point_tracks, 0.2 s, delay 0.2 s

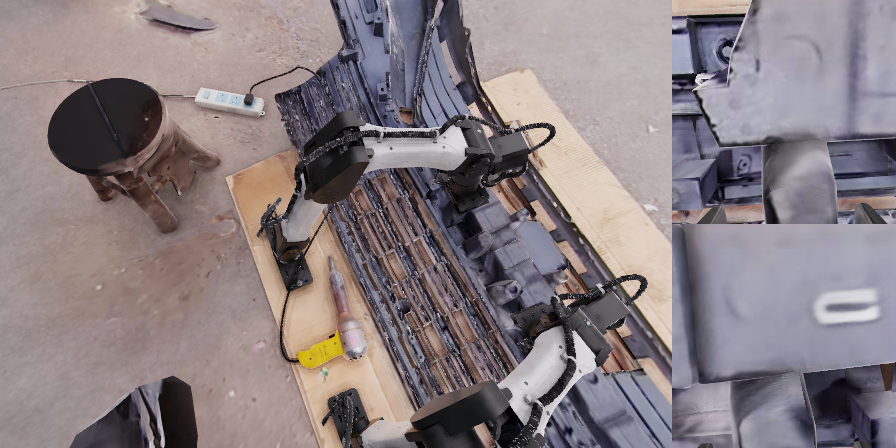R 415 234 749, 26 30 92, 34 86 -38, 64. L 290 -61 833, 24 28 93, 36 87 -35, 60. Camera 888, 0 -38 -92
0: (550.2, 334.5, 0.639)
1: (522.8, 316.3, 0.765)
2: (545.1, 355.5, 0.733)
10: (465.1, 177.4, 0.721)
11: (468.5, 212.4, 0.819)
12: (452.0, 183.6, 0.847)

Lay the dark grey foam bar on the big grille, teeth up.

0: (548.6, 333.4, 0.653)
1: (521.0, 313.6, 0.779)
2: (542.8, 351.2, 0.750)
10: (465.6, 181.6, 0.741)
11: (468.3, 215.7, 0.839)
12: (452.1, 187.3, 0.867)
